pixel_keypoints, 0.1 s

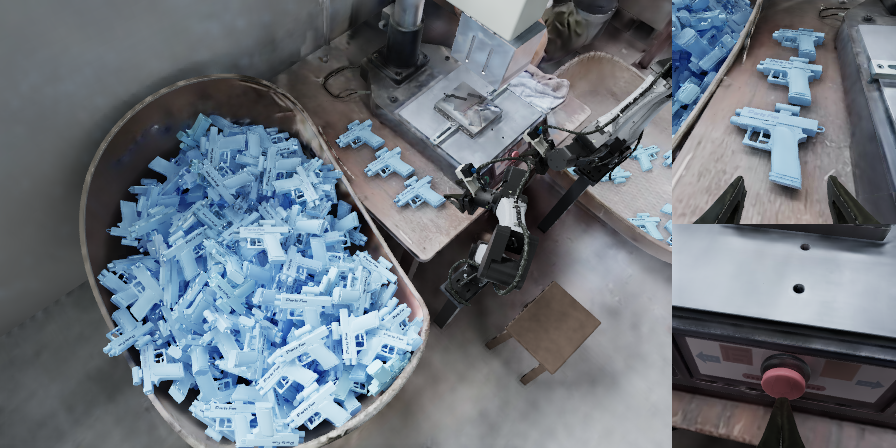R 608 -219 1525, -60 -13 79, 61 -72 34, 0. L 352 -101 1405, -67 -27 69, 64 -68 36, 62. Camera 1319, 0 -46 -89

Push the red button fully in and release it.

R718401504682403504684397504 L652463500625436501608465499
